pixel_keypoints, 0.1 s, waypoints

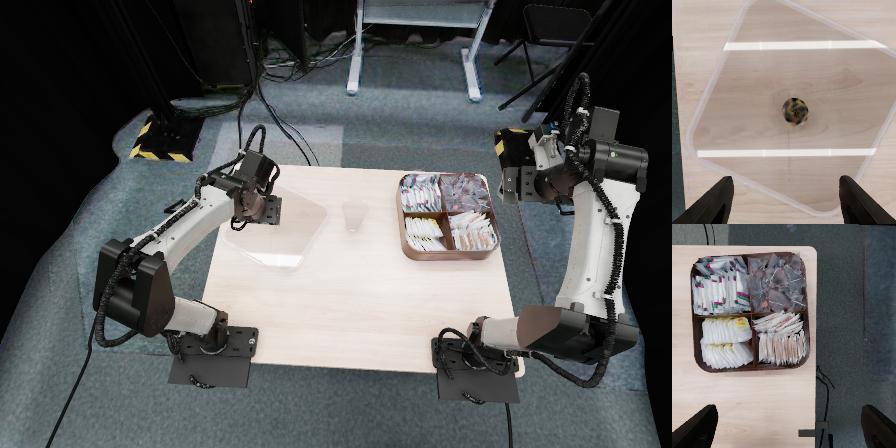R 390 -67 747, 1 6 100, 100 4 -1, 94. L -187 -25 921, 2 14 99, 100 6 -3, 69. Camera 909, 1 -51 -86

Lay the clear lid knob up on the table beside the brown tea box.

L424477541449488538418486536
